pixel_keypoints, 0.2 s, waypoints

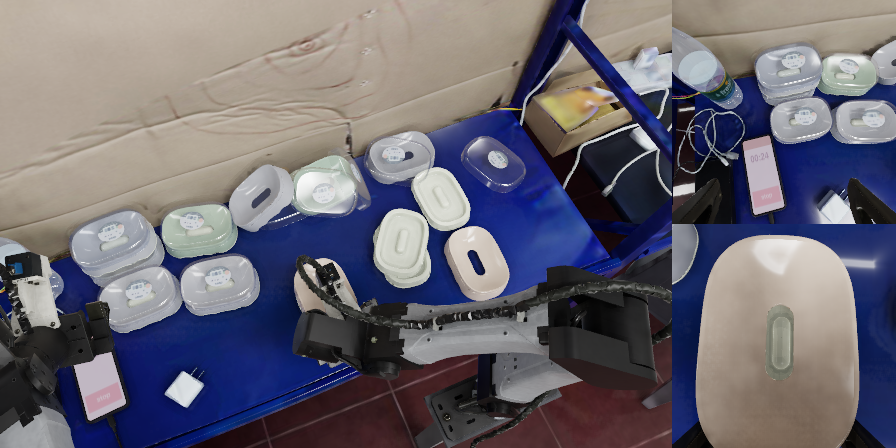R 6 167 892, -22 -2 98, 91 -37 20, 80. L -361 126 721, -15 -23 96, 98 -20 10, 91. Camera 922, 0 -46 -89

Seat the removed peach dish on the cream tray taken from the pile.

R522673501478663503529630500 L200701500275627500195652500
